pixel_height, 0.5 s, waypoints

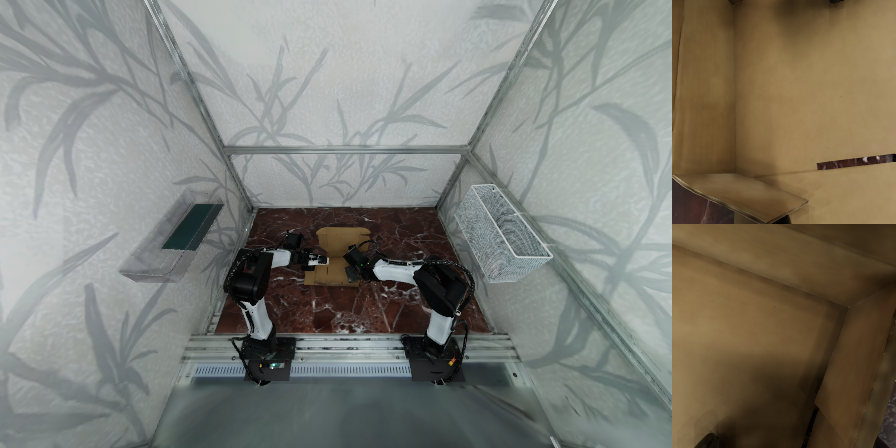R 92 859 429, -11 89 45, 95 -5 32, 66. L -78 848 471, 70 67 23, -10 41 -90, 0. Camera 878, 0 77 64, 100 1 0

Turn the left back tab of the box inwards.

R357272007497499497501 L324261035501489502500
